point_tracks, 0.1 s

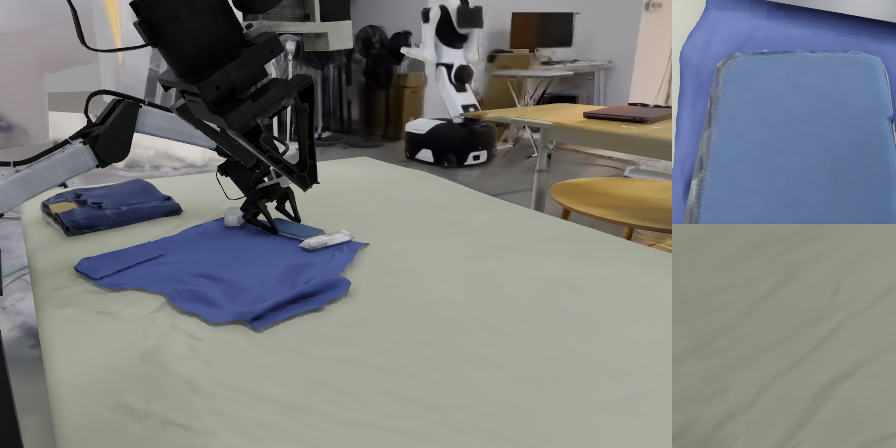R -50 -50 438, 43 75 51, 52 26 -81, 92. L -112 0 1252, 64 74 -21, -57 27 -78, 76. Camera 402, 0 -95 -30
0: (184.1, 14.2, 0.377)
1: (243.3, 148.9, 0.483)
2: (306.4, 173.1, 0.393)
10: (252.1, 184.8, 1.277)
11: (270.9, 230.2, 1.215)
12: (298.8, 218.4, 1.289)

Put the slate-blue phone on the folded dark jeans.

0: (184.1, 14.0, 0.377)
1: (243.3, 148.8, 0.483)
2: (306.5, 172.9, 0.393)
10: (252.0, 183.5, 1.274)
11: (271.4, 228.7, 1.213)
12: (297.9, 217.7, 1.283)
